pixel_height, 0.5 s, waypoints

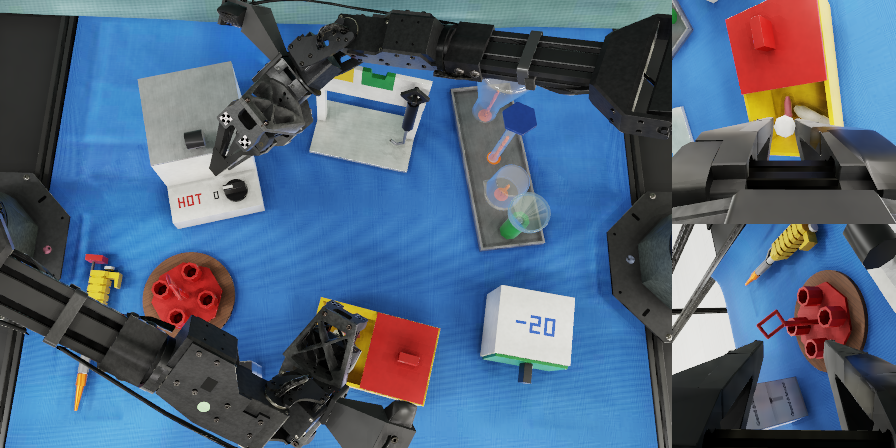R -124 655 264, -73 52 -44, 27 82 51, 32. L 13 726 50, 35 89 30, -39 43 -81, 17. Camera 819, 1 96 27, 100 -1 0

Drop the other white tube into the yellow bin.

R224160164500500500501 L342352093500500500516
